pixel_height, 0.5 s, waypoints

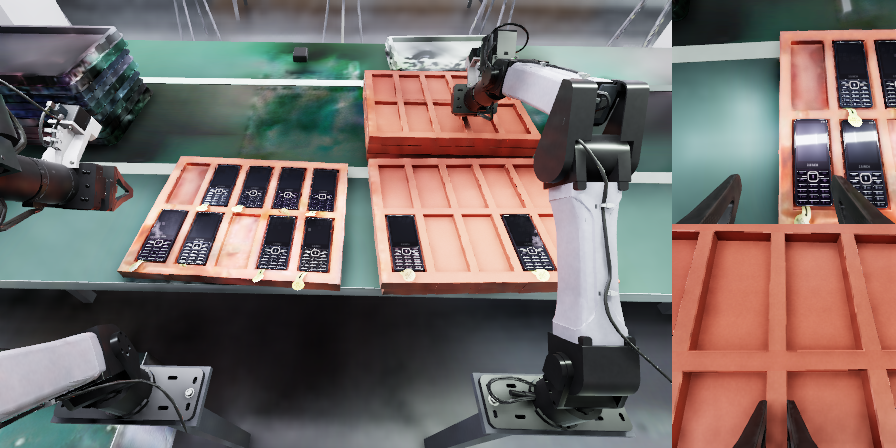R 327 463 753, 2 70 71, 100 0 -2, 15. L -382 391 381, 4 78 62, 100 1 -7, 65. Camera 544, 0 78 62, 100 0 0

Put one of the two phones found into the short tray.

R462108081500500500552 L143193152500498500501
